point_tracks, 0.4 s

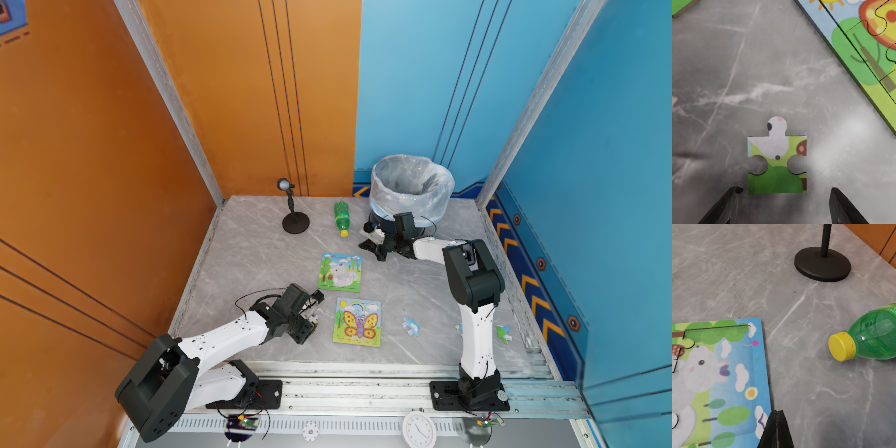R 95 81 1007, -83 11 55, 28 -77 58, 0. L -93 314 865, 30 37 88, 71 53 -46, 55. Camera 897, -1 -64 -77
0: (393.2, 244.0, 0.940)
1: (361.5, 248.5, 1.001)
2: (362.8, 244.1, 1.012)
10: (288.9, 322.2, 0.760)
11: (314.3, 332.9, 0.848)
12: (298.5, 316.3, 0.883)

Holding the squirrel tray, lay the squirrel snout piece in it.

0: (392.6, 249.1, 0.958)
1: (361.9, 254.5, 1.019)
2: (363.1, 250.2, 1.031)
10: (289.2, 322.6, 0.765)
11: (314.4, 332.0, 0.856)
12: (298.3, 315.5, 0.889)
